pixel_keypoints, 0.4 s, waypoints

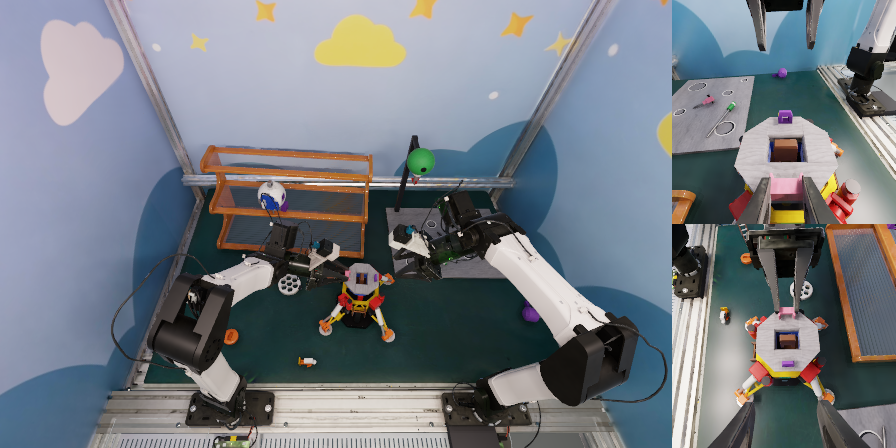R 152 100 748, -72 38 57, 10 -76 64, 45. L 20 129 806, 96 22 15, -8 78 -63, 24. Camera 882, 2 -64 -77

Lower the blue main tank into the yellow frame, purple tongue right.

R609537500563581497563543503 L463561501507584506508569495
